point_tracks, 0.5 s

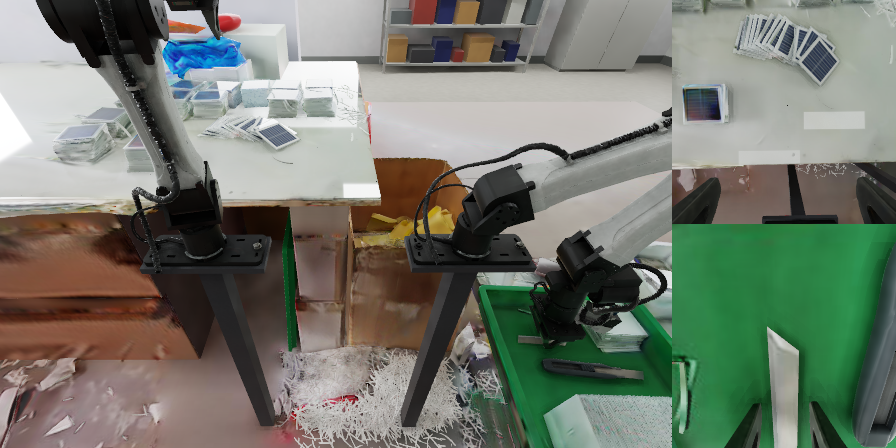R 465 251 723, 14 77 63, -8 64 -76, 34. L -269 -353 602, 2 39 92, 100 -2 -2, 94. Camera 1205, 0 -77 -64
0: (561.9, 303.9, 0.648)
1: (540.8, 326.3, 0.744)
2: (550.9, 348.4, 0.702)
10: (155.8, -41.7, 0.492)
11: (221.1, 31.8, 0.601)
12: (159.9, 33.5, 0.603)

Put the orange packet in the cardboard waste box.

0: (577.0, 287.6, 0.614)
1: (549.6, 312.4, 0.712)
2: (564.6, 335.0, 0.670)
10: (155.8, -41.7, 0.491)
11: (221.1, 31.8, 0.601)
12: (159.9, 33.5, 0.603)
